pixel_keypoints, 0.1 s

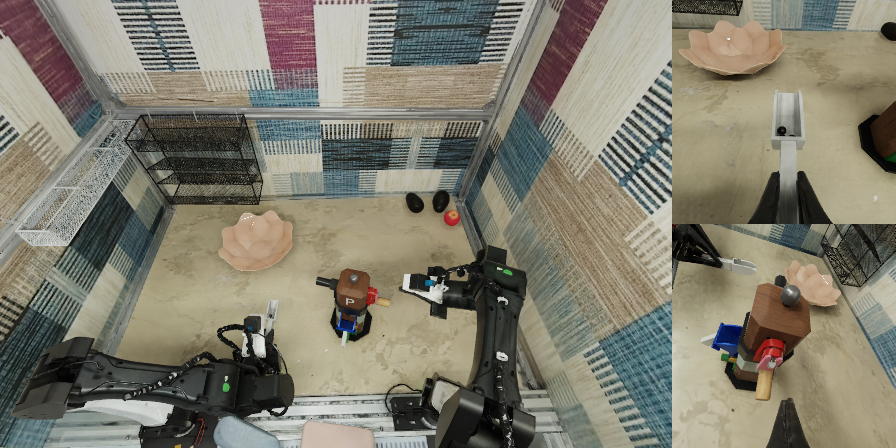R 159 150 714, -79 4 61, 19 -93 31, 0. L -168 273 771, 9 -41 91, 100 2 -9, 12. Camera 893, -1 -64 -77

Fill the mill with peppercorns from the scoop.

R623605500568604500569591500 L427747459445677461436676458
